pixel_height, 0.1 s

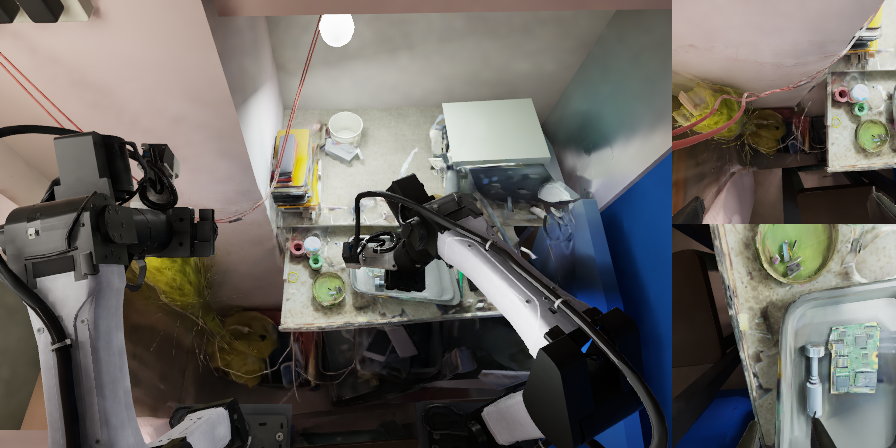R 93 702 259, -25 97 -2, 9 4 100, 27. L -240 511 265, 3 88 47, 100 -2 -2, 92. Camera 784, -1 88 48, 100 2 0

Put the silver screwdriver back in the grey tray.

R390278088502501502500 L182232273500500500501
